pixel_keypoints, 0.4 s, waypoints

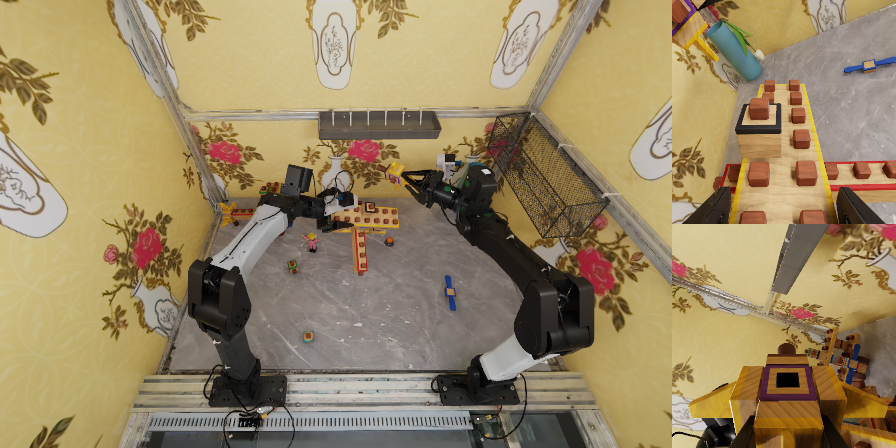R 195 -124 769, -79 -44 42, 25 40 88, 30. L 37 -30 798, 85 11 51, 2 97 -24, 62. Camera 882, -2 -65 -76

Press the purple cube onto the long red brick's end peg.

R613481505573456553573462513 L464476449506503425508481415
